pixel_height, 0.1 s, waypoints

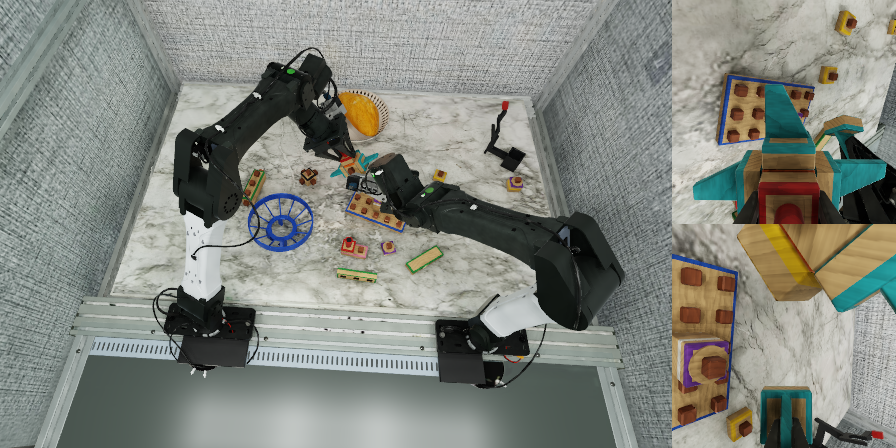R 138 726 487, 1 66 75, 16 -74 65, 5. L 25 692 541, 61 79 -11, 78 -62 -9, 31. Camera 865, 0 89 46, 100 0 0

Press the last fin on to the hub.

R374186162516462464495 L346155173499500500469
